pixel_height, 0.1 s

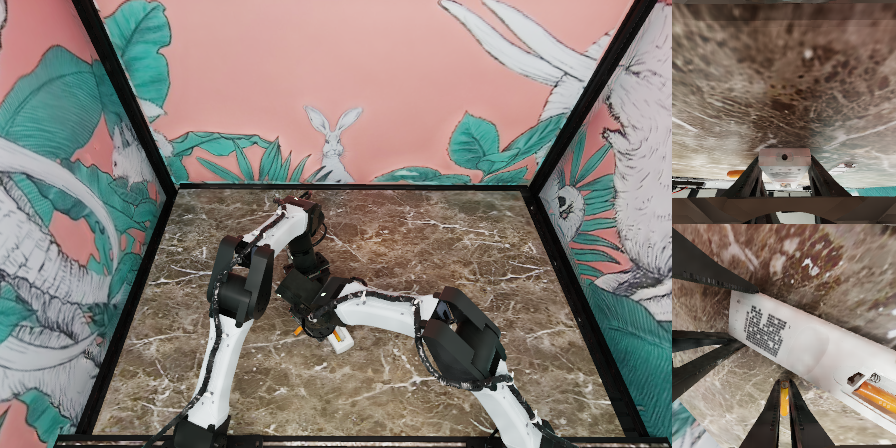R -62 859 395, -22 93 30, 71 37 -60, 9. L -55 864 474, 18 92 -35, 87 2 50, 48. Camera 881, 0 78 63, 100 0 0

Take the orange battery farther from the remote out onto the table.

R311323016502501496494 L312292019501499500482
